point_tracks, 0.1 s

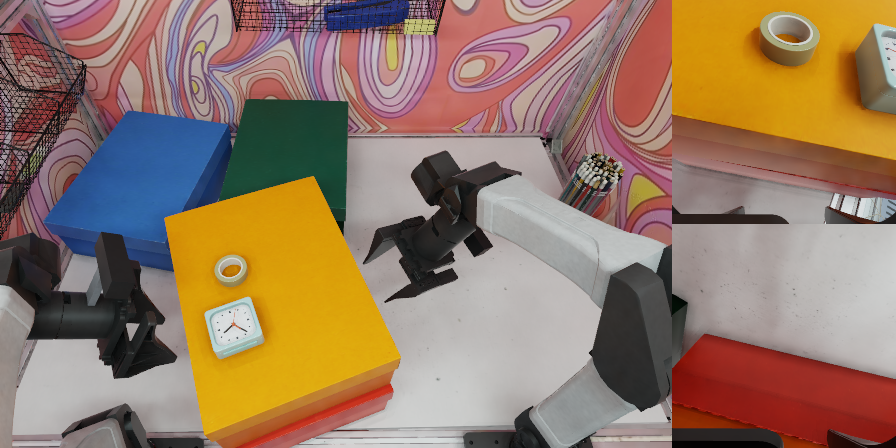R 72 91 715, -42 55 73, 45 82 -36, 71. L -254 169 628, 70 17 69, 49 59 -65, 70. Camera 768, 1 -60 -80
0: (419.6, 241.5, 0.628)
1: (366.2, 255.8, 0.732)
2: (393.1, 303.2, 0.699)
10: (68.9, 340.5, 0.545)
11: (169.2, 364.2, 0.599)
12: (155.2, 316.9, 0.657)

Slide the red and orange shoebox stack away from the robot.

0: (433.6, 253.3, 0.633)
1: (370.4, 268.7, 0.723)
2: (404.4, 313.6, 0.702)
10: (61.5, 338.9, 0.548)
11: (162.6, 362.0, 0.600)
12: (144.8, 324.7, 0.664)
